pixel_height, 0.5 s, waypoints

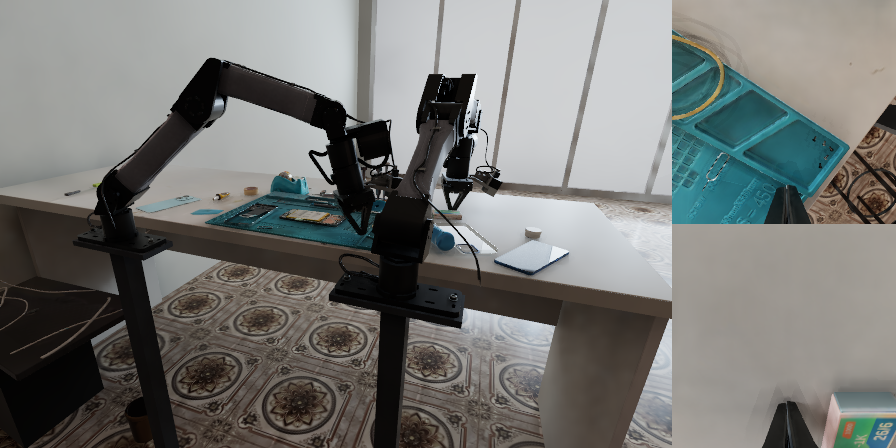R 323 305 963, 0 100 1, -13 1 -99, 2. L 55 283 741, 26 97 -3, 22 -9 -97, 2. Camera 316, 0 34 94, 100 0 0

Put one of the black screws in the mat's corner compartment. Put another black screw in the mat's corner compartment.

R453209007501500500498 L369229032502498495498
